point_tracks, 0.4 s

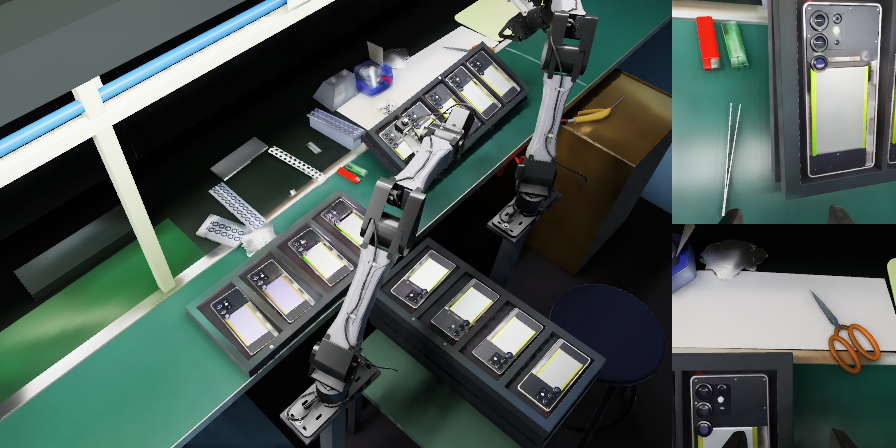R 485 -549 1718, -52 1 86, 70 -58 43, 44. L 196 -150 1488, -24 2 97, 75 -63 20, 45. Camera 1236, -1 -61 -79
0: (541.4, 17.1, 1.615)
1: (500.7, 34.9, 1.704)
2: (513.7, 24.9, 1.732)
10: (435.6, 156.5, 1.371)
11: (425.6, 154.7, 1.494)
12: (406.4, 170.8, 1.481)

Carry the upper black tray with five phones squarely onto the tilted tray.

done
